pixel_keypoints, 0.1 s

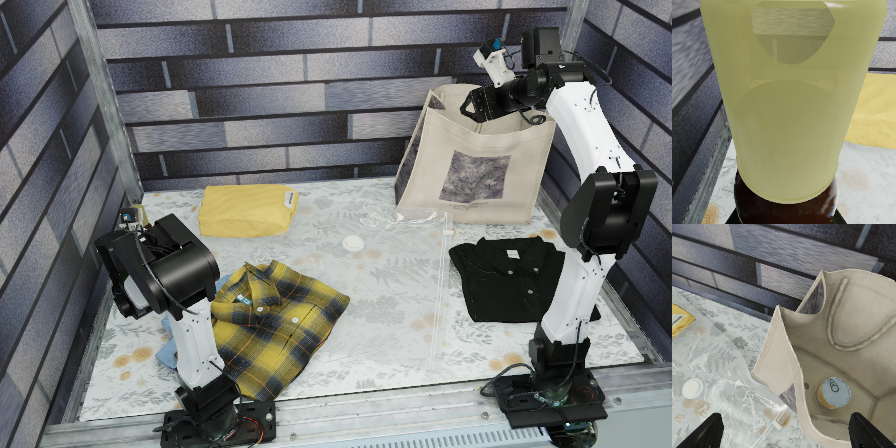R 299 -249 1074, -38 -4 92, 87 -34 35, 74. L -405 42 1105, -15 -41 90, 99 -10 12, 38. Camera 874, 0 -77 -64

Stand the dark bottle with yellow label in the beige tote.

R673316491613346484642324489 L307550476331509476321509482
